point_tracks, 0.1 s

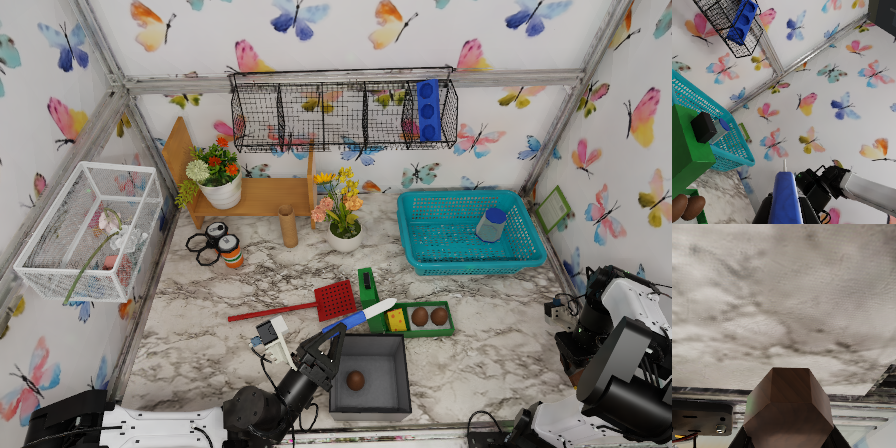R 511 307 796, 9 83 55, 99 -15 7, 33. L 3 188 660, 59 -75 29, 28 -15 -95, 14. Camera 886, -1 -65 -76
0: (592.9, 330.3, 0.730)
1: (564.6, 370.6, 0.794)
2: (588.3, 366.2, 0.798)
10: (295.6, 390.7, 0.625)
11: (340.6, 331.8, 0.644)
12: (335.3, 329.5, 0.675)

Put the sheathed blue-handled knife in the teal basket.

0: (588.7, 324.0, 0.702)
1: (561.3, 358.5, 0.779)
2: (571.0, 358.2, 0.779)
10: (300.8, 389.1, 0.619)
11: (343.2, 328.0, 0.644)
12: (339.8, 326.6, 0.663)
